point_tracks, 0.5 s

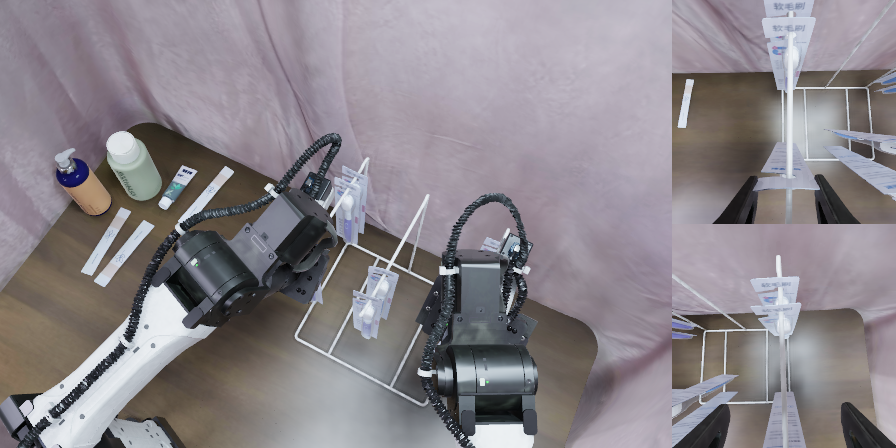R 179 108 779, 27 -11 96, 87 45 -19, 77. L -45 40 819, 25 -8 96, 88 43 -19, 41. Camera 1063, 0 -43 -91
0: (471.8, 336.3, 0.664)
1: (442.5, 291.3, 0.789)
2: (512.8, 327.5, 0.770)
10: (270.4, 267.1, 0.703)
11: (322.3, 263.7, 0.813)
12: (282.7, 243.8, 0.825)

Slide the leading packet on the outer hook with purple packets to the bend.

0: (496.6, 275.2, 0.698)
1: (462.2, 233.0, 0.819)
2: (531.7, 264.4, 0.805)
10: (270.9, 265.5, 0.701)
11: (320.8, 260.6, 0.811)
12: (284.5, 242.6, 0.821)
